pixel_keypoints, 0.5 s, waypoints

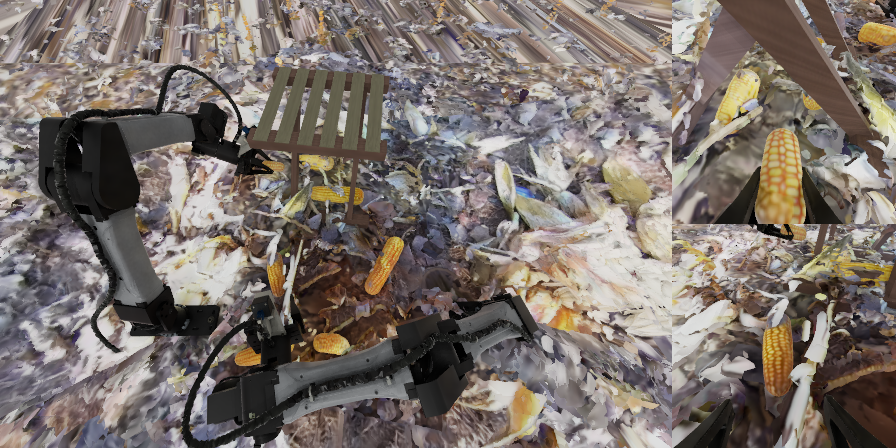R -138 185 524, -21 -57 80, 97 -21 10, 71. L -199 -173 681, 84 23 49, 2 89 -46, 29. Camera 621, 1 -44 -90

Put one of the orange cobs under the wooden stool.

R442672604423612588461597587 L406414533446437540446431520
